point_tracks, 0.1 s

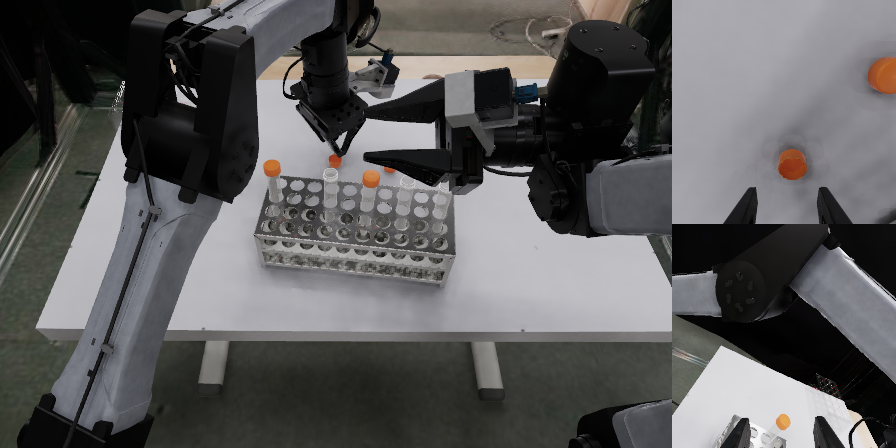R 38 -83 441, -100 -1 1, 1 -99 12, 40. L -4 -124 715, 6 56 83, 57 66 -49, 39. Camera 549, 0 -59 -81
0: (506.0, 135.4, 0.440)
1: (377.0, 166.0, 0.437)
2: (376.8, 104.0, 0.444)
10: (326.9, 77.4, 0.616)
11: (344.4, 153.4, 0.701)
12: (322.2, 131.2, 0.730)

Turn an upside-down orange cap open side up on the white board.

0: (506.0, 135.3, 0.440)
1: (377.0, 165.9, 0.437)
2: (376.8, 104.1, 0.444)
10: (326.3, 78.6, 0.618)
11: (343.7, 154.6, 0.702)
12: (321.4, 132.2, 0.731)
